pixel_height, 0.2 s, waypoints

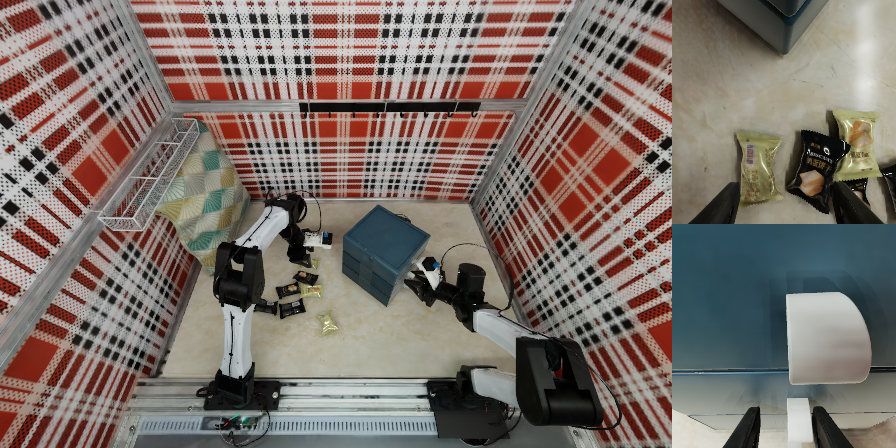R 241 785 426, -69 39 60, 66 2 75, 34. L -92 803 519, 36 93 -7, -7 -5 -100, 61. Camera 895, 0 77 64, 100 0 0

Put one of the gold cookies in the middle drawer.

R412278111500500500501 L306252099505508500501
